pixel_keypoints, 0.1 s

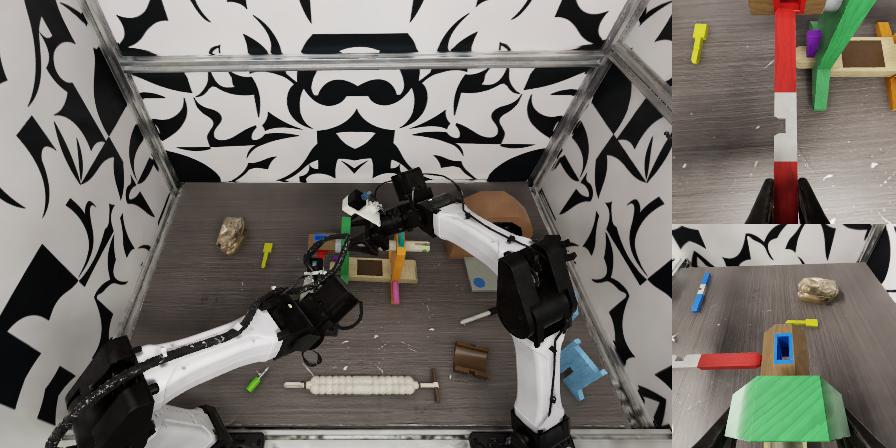R 29 25 894, -86 28 42, 5 -78 62, 64. L -43 184 822, 2 3 100, 100 5 -2, 15. Camera 882, 0 -63 -78

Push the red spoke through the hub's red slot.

R560495500512534505513499495 L476643502486624502477624501
